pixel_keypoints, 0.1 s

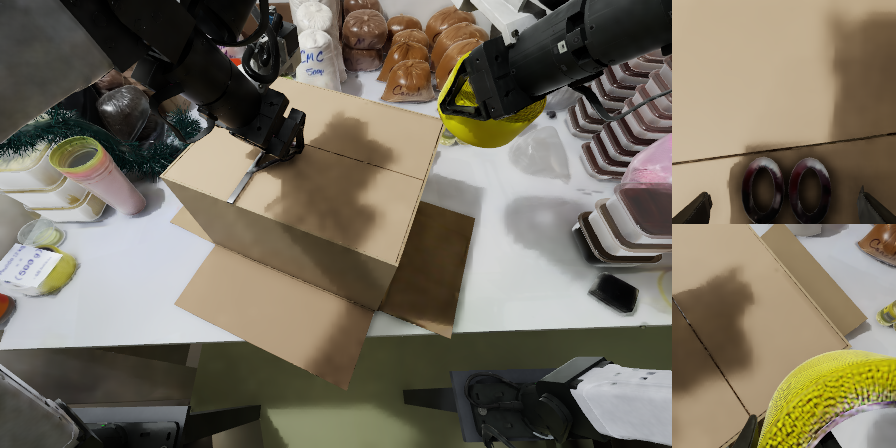R 147 -147 335, -32 -5 95, 85 -46 26, 28. L -91 -131 415, 26 9 96, 86 44 -27, 83. Camera 542, -1 -52 -86

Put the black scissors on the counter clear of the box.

R762243522637331527649322505 L387314529465395521414359519
